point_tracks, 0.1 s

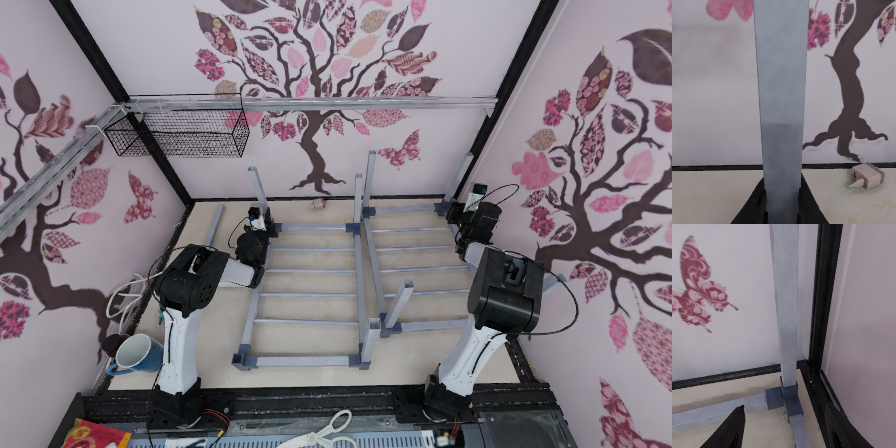R 421 -76 862, 13 -64 75, 99 13 -5, 58. L -247 -46 896, 2 -86 51, 100 1 -2, 20. Camera 798, -1 -64 -77
0: (470.3, 224.3, 0.771)
1: (449.0, 199.9, 0.864)
2: (472.4, 202.8, 0.860)
10: (259.8, 241.4, 0.834)
11: (271.3, 210.9, 0.895)
12: (260.0, 210.9, 0.896)

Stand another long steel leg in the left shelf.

0: (470.3, 224.2, 0.771)
1: (448.9, 199.9, 0.864)
2: (472.4, 202.8, 0.860)
10: (259.2, 242.9, 0.837)
11: (267.8, 212.9, 0.901)
12: (262.2, 212.9, 0.901)
